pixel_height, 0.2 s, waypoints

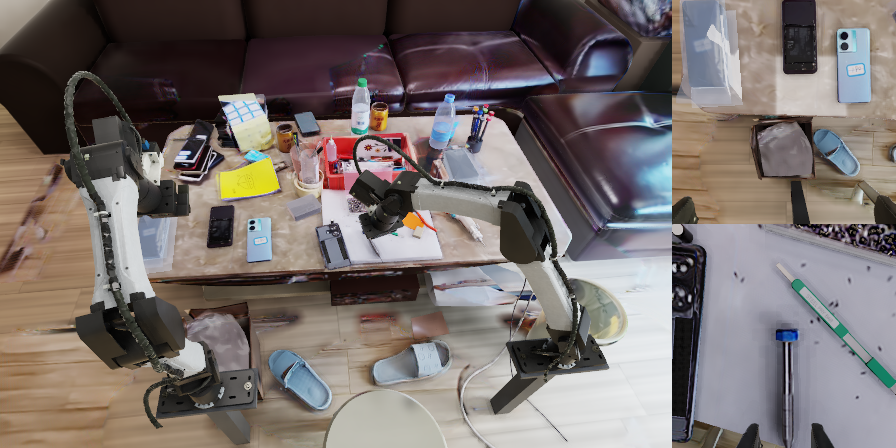R 104 816 663, -13 93 34, 93 -1 38, 28. L -351 588 532, -6 89 45, 99 1 11, 93. Camera 901, 0 76 65, 100 0 0

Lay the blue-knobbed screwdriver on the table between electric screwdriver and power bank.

R374233081499500500501
